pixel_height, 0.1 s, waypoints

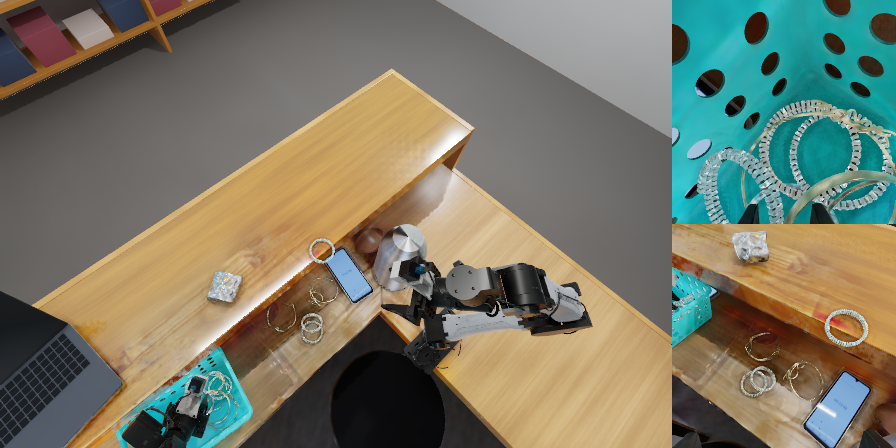R 115 706 208, -83 52 23, 27 1 96, 79. L -361 1035 9, 3 79 62, 94 18 -27, 28. Camera 1092, 0 89 45, 100 0 0

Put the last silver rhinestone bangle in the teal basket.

R391288385500500500501 L200398069501499501501
